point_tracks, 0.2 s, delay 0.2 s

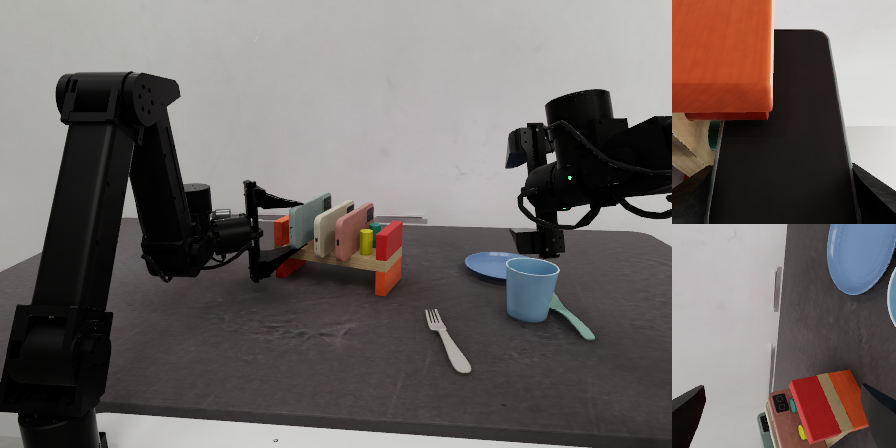R 251 -37 685, -10 8 99, 5 100 -7, 87. L -71 4 838, 89 -14 44, -1 -96 -28, 74. Camera 346, 0 -96 -27
0: (560.4, 184.7, 0.566)
1: (510.0, 160.7, 0.689)
2: (515.7, 235.5, 0.681)
10: (226.8, 236.5, 0.785)
11: (294.1, 199.6, 0.824)
12: (296.0, 251.6, 0.851)

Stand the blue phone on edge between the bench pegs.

0: (560.4, 184.9, 0.566)
1: (509.9, 160.7, 0.689)
2: (515.9, 235.8, 0.681)
10: (229.7, 243.2, 0.793)
11: (296.5, 217.6, 0.838)
12: (297.6, 246.7, 0.853)
